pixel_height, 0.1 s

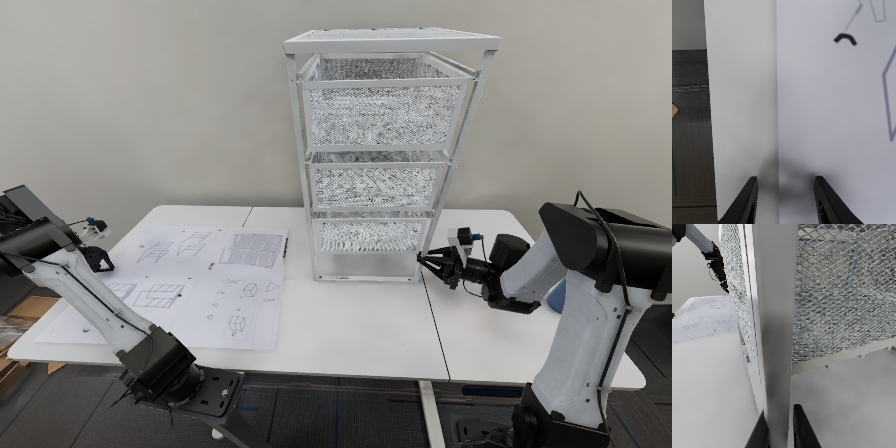R 215 483 437, -91 5 41, 41 0 91, 16. L -709 566 488, 1 93 37, 100 2 -8, 42. Camera 582, -1 64 77, 100 2 0

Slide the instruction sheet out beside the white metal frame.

R421264079498501499484 L103265027503501496500
